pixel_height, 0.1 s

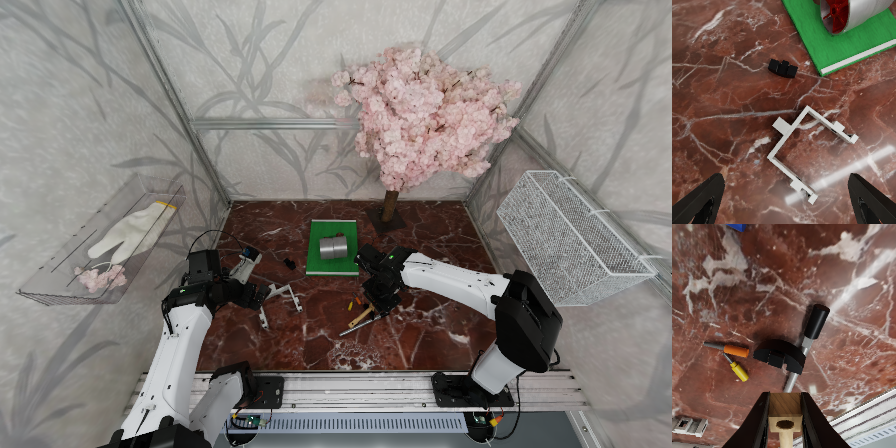R 117 714 270, -10 99 -3, 60 4 -80, 21. L -245 644 303, 24 82 52, 91 0 -42, 96. Camera 797, 0 77 64, 100 0 0

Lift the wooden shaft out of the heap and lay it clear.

R401309081497505498479 L254285153500500500500
